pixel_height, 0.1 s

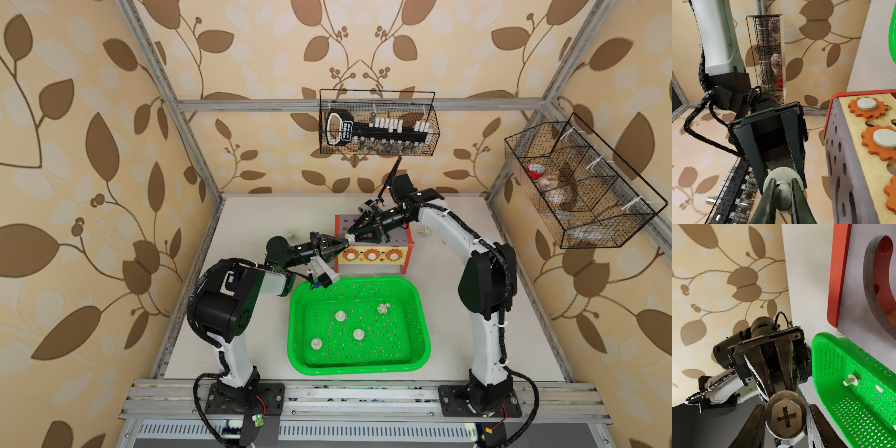R 44 647 488, -92 35 -20, 38 91 -15, 30. L 17 653 461, 97 -13 18, 13 99 3, 12. Camera 875, -1 77 63, 100 1 0

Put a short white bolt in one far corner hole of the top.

R354235228500500500470 L345244222500500500522
